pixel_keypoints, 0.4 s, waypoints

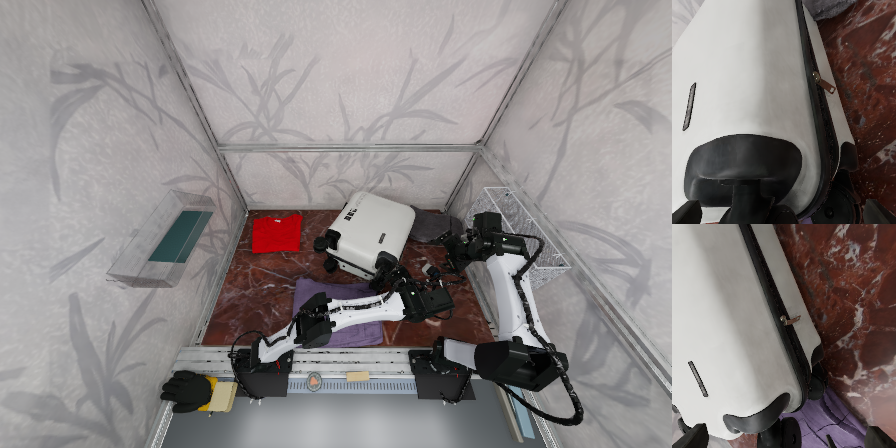R 346 102 733, -32 18 93, 49 87 0, 82. L 229 177 754, 6 -36 93, 61 75 25, 83. Camera 892, -1 -64 -77

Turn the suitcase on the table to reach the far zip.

R632536499593515495608555508 L563594456568590455541560491
